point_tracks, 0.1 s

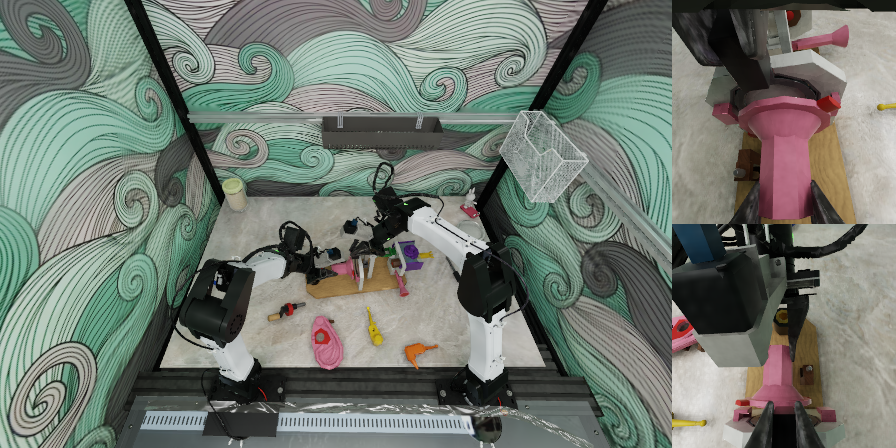R 54 86 846, -71 53 47, -14 -76 64, 16. L -8 148 894, 77 23 59, 13 85 -51, 35. Camera 861, 0 -65 -76
0: (384.2, 231.8, 0.789)
1: (354.6, 256.5, 0.834)
2: (352.5, 247.0, 0.857)
10: (302.7, 263.7, 0.823)
11: (334.7, 277.1, 0.880)
12: (332.7, 261.4, 0.907)

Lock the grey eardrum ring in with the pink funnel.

0: (384.2, 231.8, 0.789)
1: (354.1, 254.4, 0.839)
2: (352.9, 249.1, 0.852)
10: (303.8, 262.5, 0.828)
11: (334.8, 270.4, 0.895)
12: (333.9, 264.7, 0.905)
